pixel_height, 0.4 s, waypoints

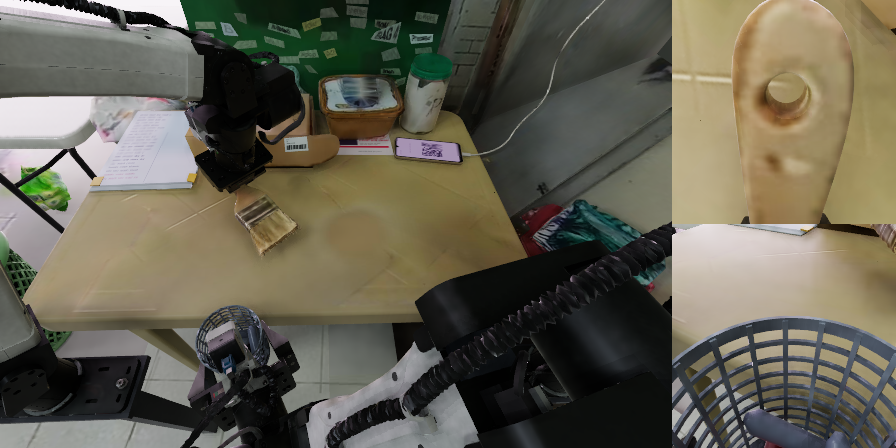R -136 463 127, -50 27 82, 86 0 52, 84. L -173 399 391, -26 93 27, 71 -1 71, 25. Camera 492, 2 80 60, 100 -2 0

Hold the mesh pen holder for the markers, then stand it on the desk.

R231318081501498498459 L259184052485488486475
